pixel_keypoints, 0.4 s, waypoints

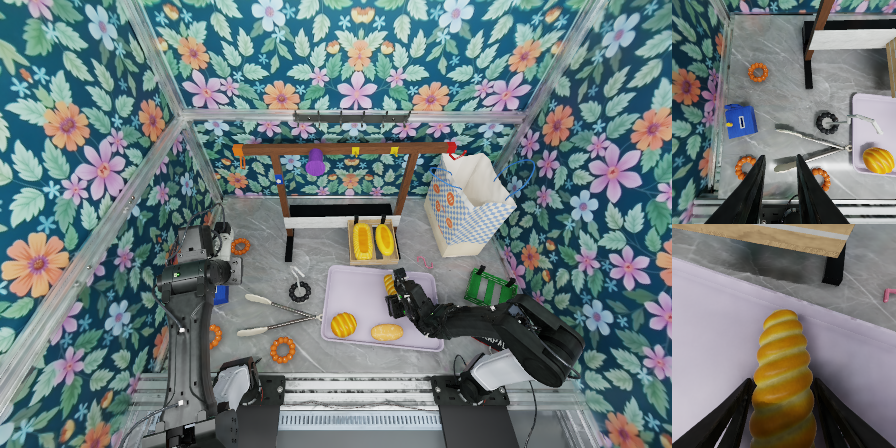R 205 246 940, -20 -5 98, 96 -22 18, 66. L -273 117 729, -1 8 100, 100 1 1, 31. Camera 901, 1 -63 -78

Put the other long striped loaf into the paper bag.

R575623501548608501568599499 L378573500405566500389566500
